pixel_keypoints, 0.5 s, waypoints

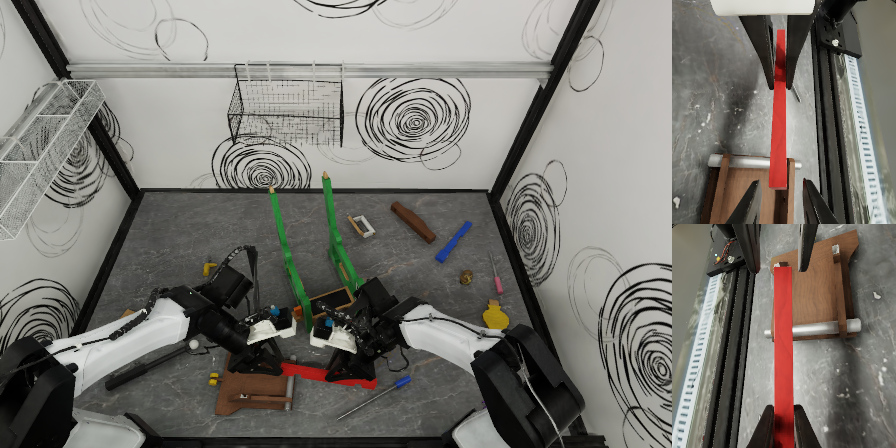R -9 308 798, -72 62 31, -3 -47 88, 12. L -120 283 778, 69 63 36, 2 48 -88, 31. Camera 897, 1 -64 -77

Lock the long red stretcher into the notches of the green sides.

R538676501496727507495716494 L401665508446728506448694512
